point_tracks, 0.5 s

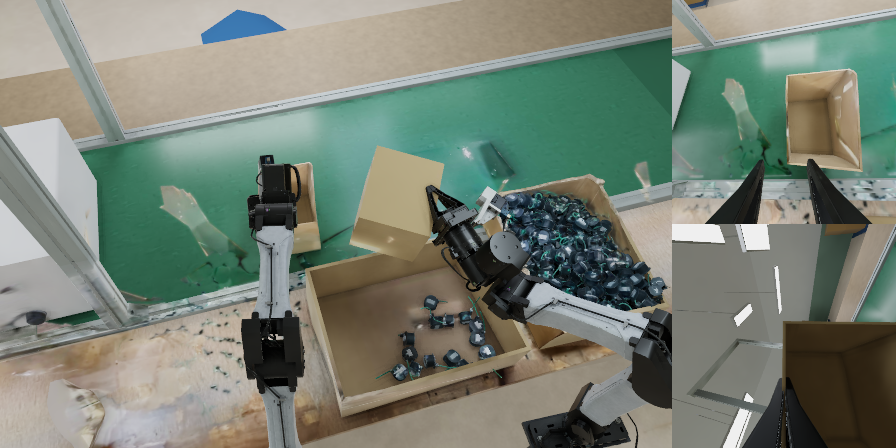R 182 -61 1015, -47 -83 30, -11 39 91, 3. L -155 -41 1214, -25 -13 96, 97 -11 23, 45. Camera 1205, 0 -56 -83
0: (465.8, 245.0, 0.979)
1: (433.2, 189.2, 1.004)
2: (429.9, 194.6, 1.025)
10: (275.1, 211.5, 1.099)
11: (282.0, 204.5, 1.222)
12: (253.6, 207.5, 1.207)

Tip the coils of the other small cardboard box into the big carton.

0: (456.1, 208.6, 1.019)
1: (416.4, 167.3, 1.071)
2: (419.2, 171.3, 1.088)
10: (275.1, 211.4, 1.099)
11: (282.1, 204.4, 1.222)
12: (253.4, 207.5, 1.207)
